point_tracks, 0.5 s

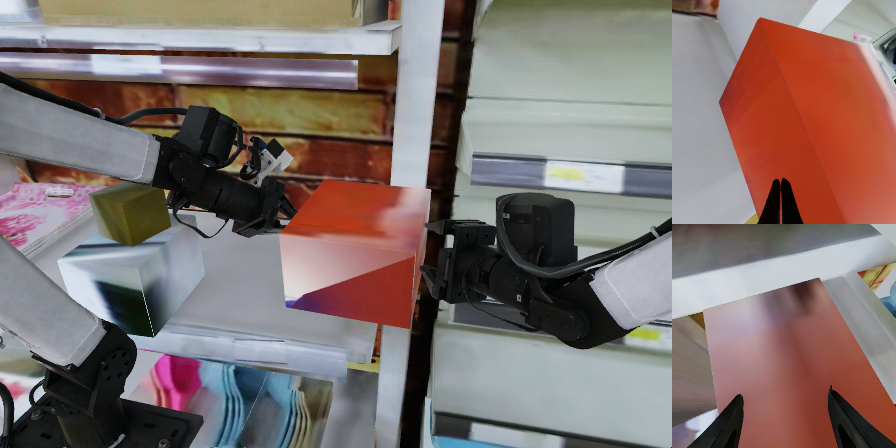R 136 34 621, -42 -19 89, -7 98 17, 59. L -57 2 670, 79 32 52, 60 -23 -77, 0. Camera 413, 0 -89 -45
0: (491.2, 271.3, 0.514)
1: (432.8, 221.0, 0.614)
2: (426.9, 273.8, 0.627)
10: (229.4, 198.2, 0.608)
11: (303.4, 223.5, 0.663)
12: (296.6, 226.4, 0.678)

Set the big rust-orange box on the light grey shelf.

0: (421.7, 252.9, 0.542)
1: (366.9, 205.4, 0.630)
2: (362.4, 256.7, 0.647)
10: (205.0, 183.3, 0.631)
11: (280.1, 210.3, 0.675)
12: (274.8, 214.0, 0.691)
